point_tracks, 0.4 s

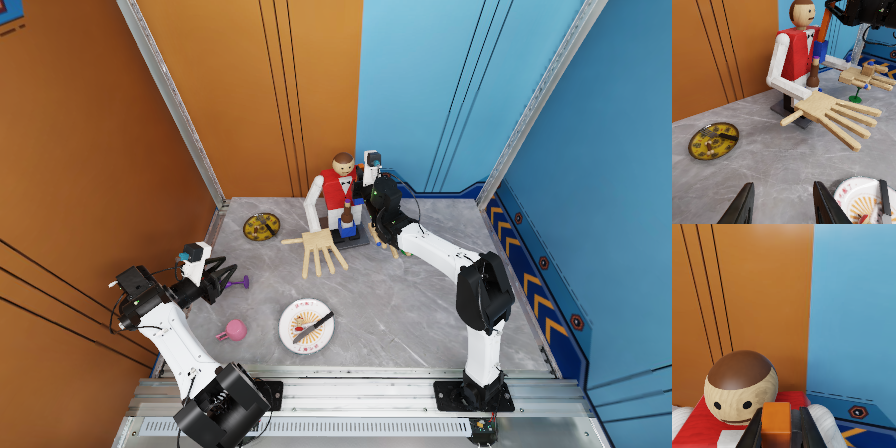R 78 -168 835, -22 -78 58, 98 -16 15, 22. L -276 103 698, 55 -45 70, 82 44 -37, 41. Camera 885, -1 -64 -77
0: (373.7, 197.4, 0.765)
1: (355.1, 169.6, 0.832)
2: (368.6, 167.8, 0.839)
10: (182.3, 294.3, 0.614)
11: (235.2, 270.5, 0.687)
12: (219.1, 258.7, 0.709)

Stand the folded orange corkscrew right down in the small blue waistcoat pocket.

0: (371.4, 197.5, 0.783)
1: (356.2, 174.6, 0.865)
2: (362.3, 173.6, 0.868)
10: (182.2, 294.2, 0.614)
11: (235.3, 270.5, 0.687)
12: (219.0, 258.7, 0.709)
